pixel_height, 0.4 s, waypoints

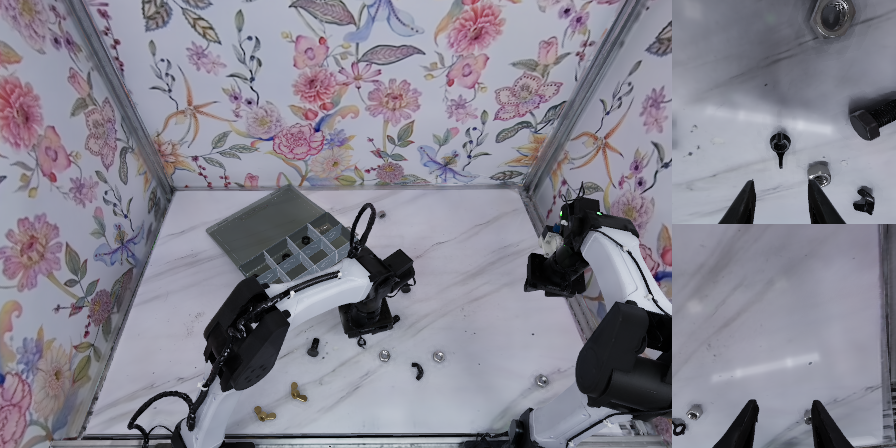R 434 732 429, 0 99 13, 97 3 -25, 40. L 54 807 368, 0 100 0, 98 0 21, 39. Camera 870, -1 76 64, 100 1 0

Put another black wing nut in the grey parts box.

R538289138500500500499 L363339020501500499501
